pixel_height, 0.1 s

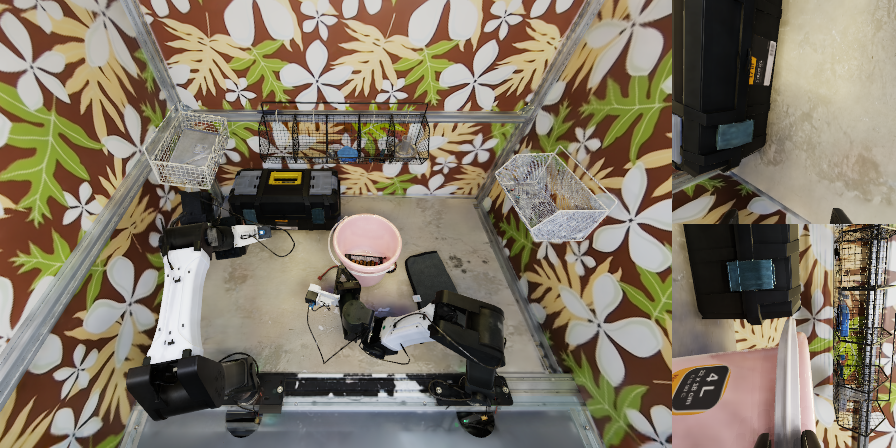R 21 712 398, -15 4 99, 4 -100 5, 12. L -254 611 445, 18 78 60, 14 59 -80, 44. Camera 882, 0 78 63, 100 0 0

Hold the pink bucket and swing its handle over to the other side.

R345275143502502497496 L238233277504490500501
